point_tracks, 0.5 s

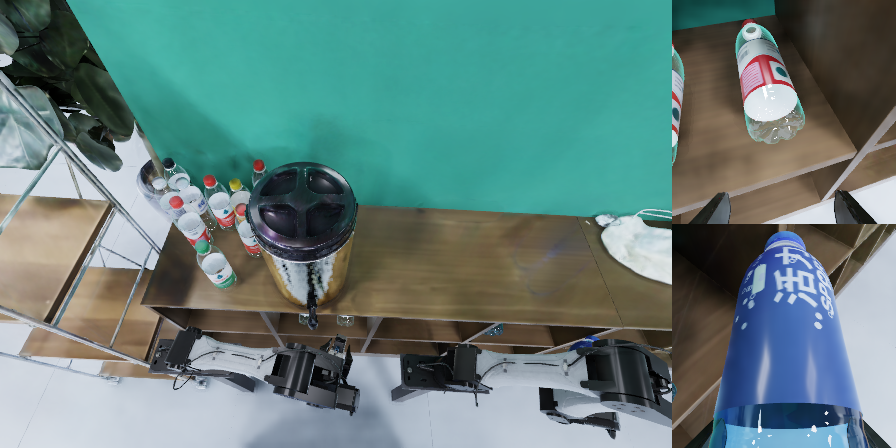R 630 415 862, 65 -3 76, 61 63 -49, 68. L 11 390 1023, 28 -47 84, 94 30 -15, 59. Camera 1155, 2 -54 -84
0: (563.9, 397.0, 0.771)
1: (553.1, 363.6, 0.883)
2: (584.4, 391.5, 0.841)
10: (328.4, 378.0, 0.923)
11: (351.2, 349.7, 1.018)
12: (328.0, 341.0, 1.029)

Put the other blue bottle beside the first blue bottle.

0: (551.6, 390.4, 0.852)
1: (531.4, 353.0, 0.967)
2: (560.2, 369.8, 0.944)
10: (328.4, 378.0, 0.923)
11: (351.2, 349.7, 1.018)
12: (327.8, 341.0, 1.029)
